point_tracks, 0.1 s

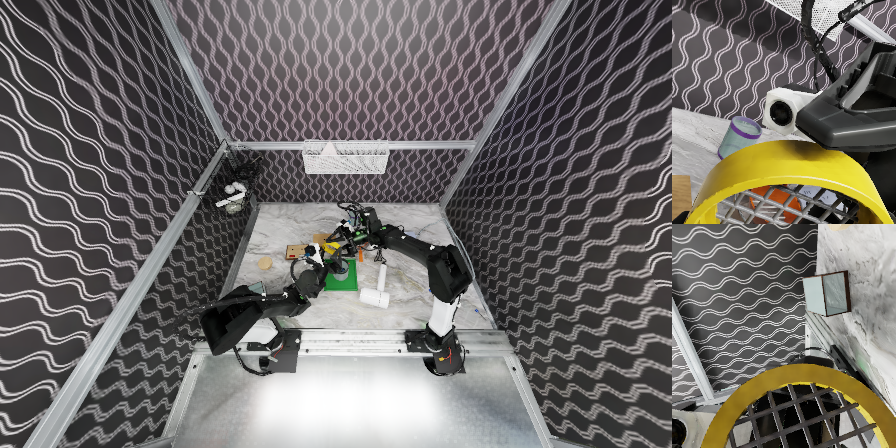R -13 92 788, -93 35 7, 30 65 70, 93. L -19 101 792, 38 -76 53, 81 0 -59, 79. Camera 887, -1 -63 -78
0: (361.2, 236.7, 0.780)
1: (328.1, 238.7, 0.749)
2: (337.0, 254.9, 0.828)
10: (318.4, 276.2, 0.728)
11: (341.6, 250.2, 0.763)
12: (321.8, 248.4, 0.821)

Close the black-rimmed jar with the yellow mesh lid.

0: (361.0, 237.2, 0.783)
1: (328.0, 239.0, 0.754)
2: (337.0, 255.2, 0.833)
10: (318.1, 276.2, 0.728)
11: (340.2, 250.2, 0.766)
12: (322.5, 248.6, 0.819)
